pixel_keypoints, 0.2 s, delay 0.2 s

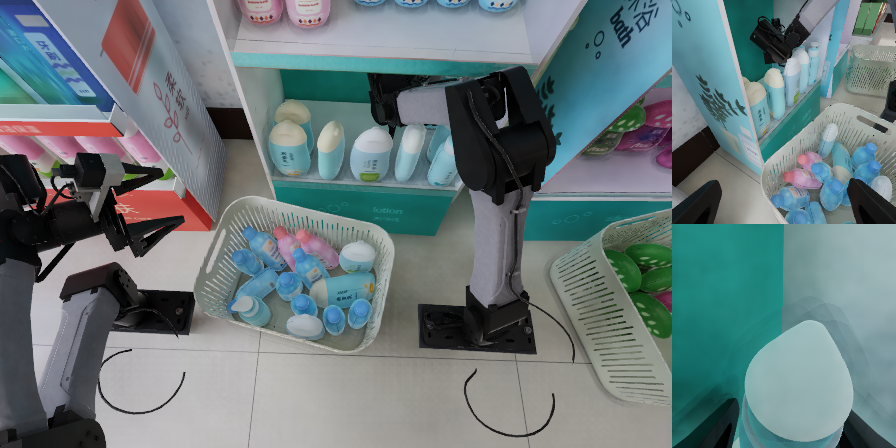R 232 -291 796, 76 -39 52, 60 72 -33, 67. L -263 -42 558, 83 -32 46, 49 80 -33, 91. Camera 905, 0 -39 -92

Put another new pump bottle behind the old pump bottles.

R568321504592288503617320506 L240496500343504498318417501
